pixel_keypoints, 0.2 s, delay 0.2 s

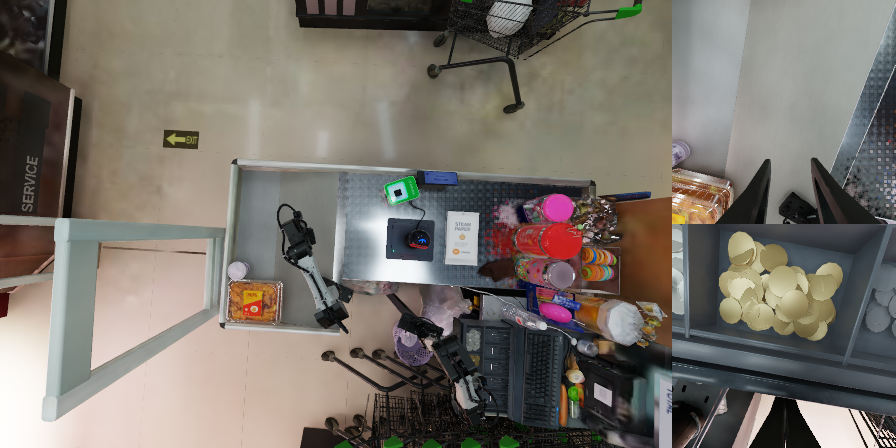R 529 659 1201, 26 -1 97, 12 99 -2, 0. L -141 43 1166, -5 -20 98, 98 -20 1, 40. Camera 1308, 0 -4 -100

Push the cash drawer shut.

R637743506636717497637723497 L466526500474513500462517500
